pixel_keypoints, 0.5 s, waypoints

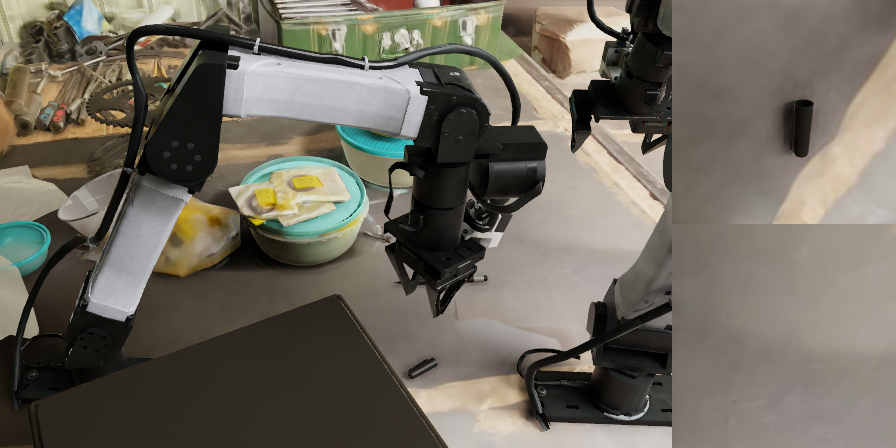R 375 -109 896, 2 54 84, 100 3 -4, 91. L 105 84 773, -2 81 59, 59 48 -65, 42. Camera 643, 0 -81 -59

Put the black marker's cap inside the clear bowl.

R805286500731379500816382500 L596589561603724555570673558
